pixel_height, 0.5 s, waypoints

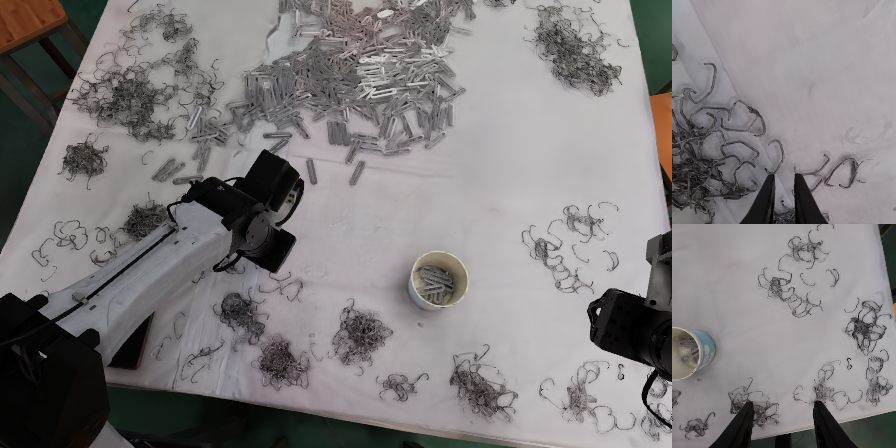R 356 541 84, 13 92 38, 94 0 -33, 45. L -105 706 220, 6 99 12, 86 1 -50, 16. Camera 761, 1 93 35, 100 -1 0

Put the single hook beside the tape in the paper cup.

R614316220500500500499 L267256037495501503499
